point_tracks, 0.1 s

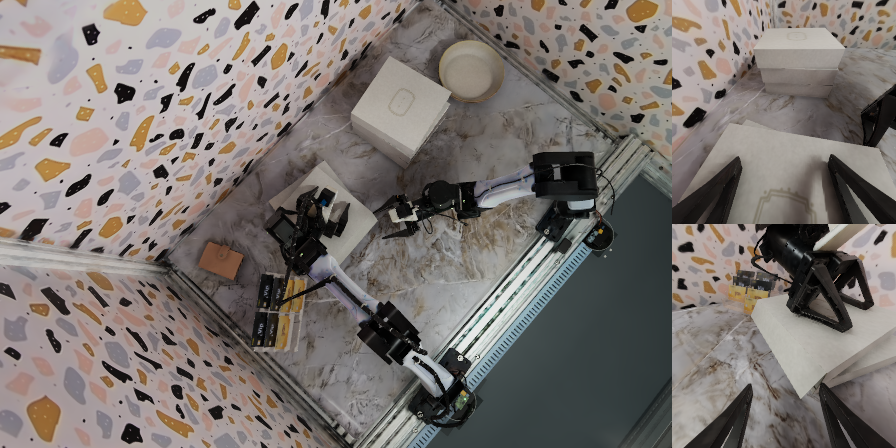R 124 1 1111, -90 37 23, -34 -93 14, 69. L -13 -64 1087, 43 -71 56, 88 47 -7, 90. Camera 1164, 0 -16 -99
0: (424.9, 207.6, 1.083)
1: (388.2, 239.9, 1.104)
2: (376.4, 209.0, 1.117)
10: (309.8, 232.7, 1.021)
11: (349.5, 209.5, 1.083)
12: (312.9, 189.8, 1.091)

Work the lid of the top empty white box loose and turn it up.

0: (425.0, 208.0, 1.081)
1: (389.2, 241.4, 1.101)
2: (376.3, 210.5, 1.114)
10: (311.8, 234.3, 1.031)
11: (350.7, 212.5, 1.098)
12: (314.3, 194.1, 1.111)
